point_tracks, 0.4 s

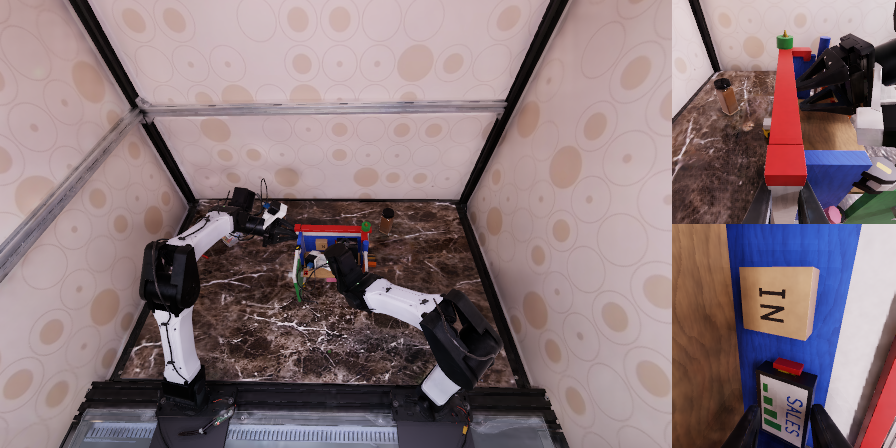R 27 71 877, -1 -44 90, -2 -90 -44, 36. L -126 28 883, 97 19 17, -4 77 -64, 20. Camera 885, -1 -64 -77
0: (346.8, 270.3, 0.769)
1: (345.0, 255.1, 0.889)
2: (344.9, 239.4, 0.865)
10: (255.3, 225.8, 0.862)
11: (294.0, 238.4, 0.870)
12: (295.7, 228.2, 0.896)

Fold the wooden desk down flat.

0: (351.0, 274.0, 0.784)
1: (352.9, 261.4, 0.905)
2: (351.9, 245.8, 0.886)
10: (254.5, 225.9, 0.863)
11: (293.7, 235.5, 0.879)
12: (294.5, 230.4, 0.892)
